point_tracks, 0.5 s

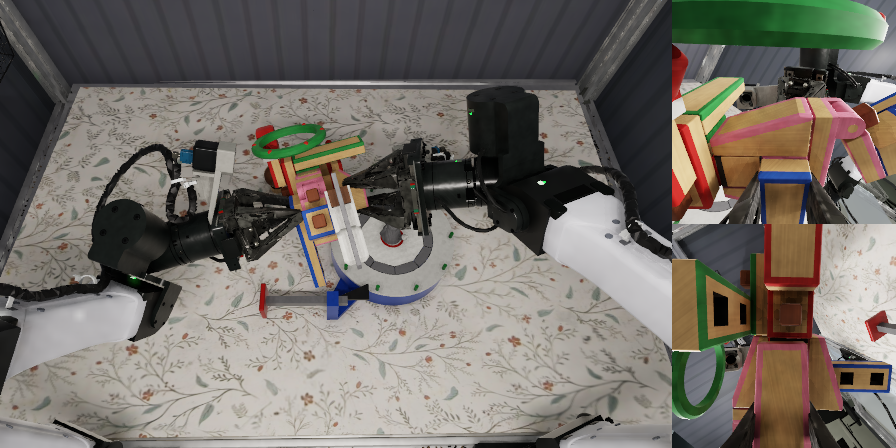R 23 -38 549, -96 7 29, 21 84 51, 31. L -54 -16 551, 96 -26 1, 14 47 -87, 31. Camera 709, 2 -49 -87
0: (453.9, 184.3, 0.515)
1: (350.3, 175.3, 0.536)
2: (358.2, 211.1, 0.562)
10: (199.2, 236.7, 0.550)
11: (293.6, 220.9, 0.529)
12: (291.3, 202.6, 0.573)

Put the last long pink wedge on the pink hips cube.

0: (452.1, 186.4, 0.517)
1: (351.5, 189.0, 0.547)
2: (354.7, 203.0, 0.557)
10: (199.2, 236.6, 0.550)
11: (292.8, 215.0, 0.542)
12: (291.9, 207.8, 0.560)
